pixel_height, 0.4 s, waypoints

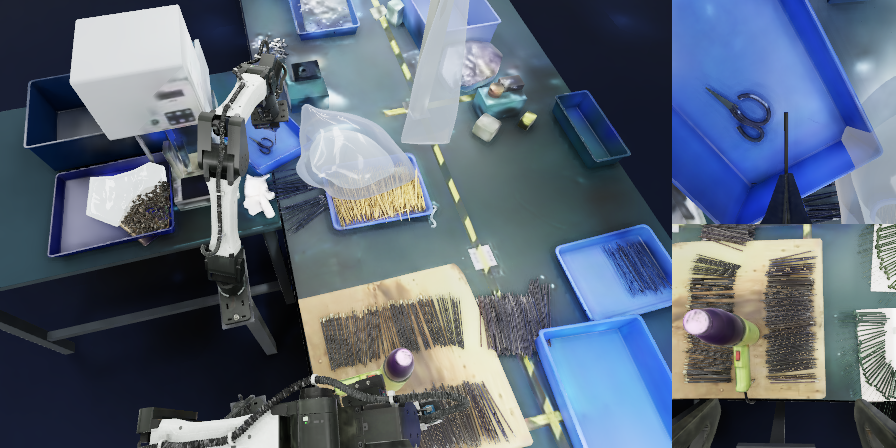R 87 783 50, 46 88 11, 22 0 -98, 93. L -183 978 859, 3 98 21, 99 -5 11, 0. Camera 1087, 0 88 48, 100 0 0

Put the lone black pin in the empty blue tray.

R388424303500500500501 L280134034490496504500
